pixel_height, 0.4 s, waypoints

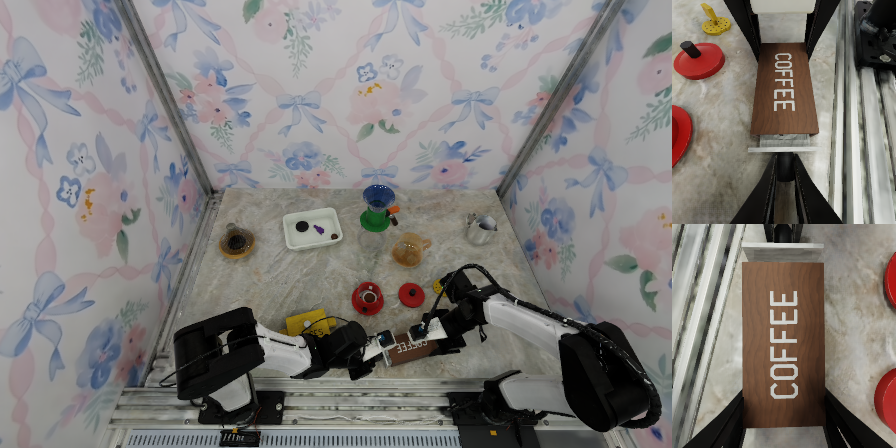R 259 856 276, -42 90 -10, -25 0 97, 66. L 114 853 239, 73 66 19, 25 0 -97, 16. Camera 879, 1 78 63, 100 -1 0

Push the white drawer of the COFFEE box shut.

R427342023500500501459 L381354025500500501484
